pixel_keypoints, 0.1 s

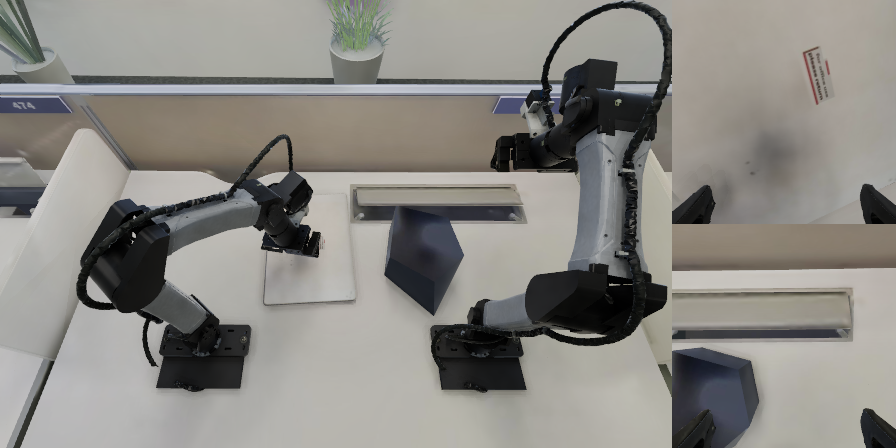R 364 -121 686, 1 8 100, 100 0 -1, 93. L -93 67 851, 23 48 85, 94 10 -32, 93. Camera 831, 0 -52 -86

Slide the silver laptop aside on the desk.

R719383500 L449492516481544508443520515
